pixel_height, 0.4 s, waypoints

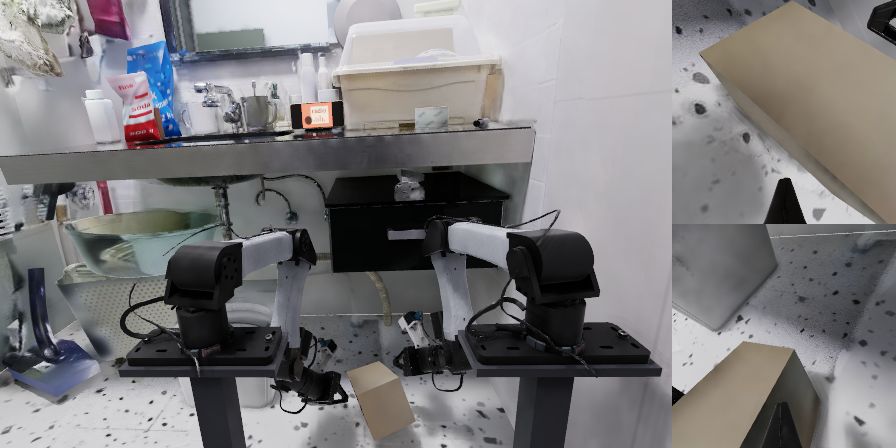R 126 598 768, -63 51 59, 78 35 52, 0. L -16 642 701, 68 67 29, 70 -48 -52, 0. Camera 760, -2 27 96, 100 6 0

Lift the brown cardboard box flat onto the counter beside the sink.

R398367154496501500500 L343397118501498502500
